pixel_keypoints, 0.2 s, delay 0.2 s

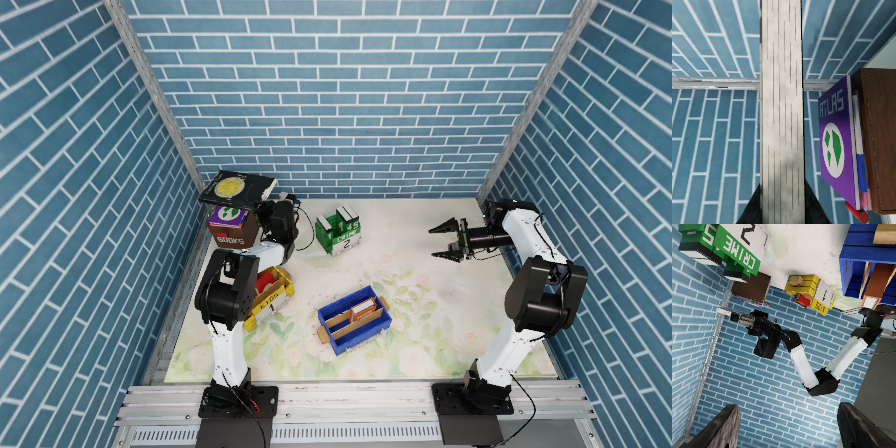R 274 52 797, -93 14 33, 1 94 -35, 64. L -267 -63 931, -71 -51 48, 6 64 77, 20. Camera 895, 1 -65 -76

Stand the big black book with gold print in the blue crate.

R645520500596505502600552498 L446496467432471484431464503
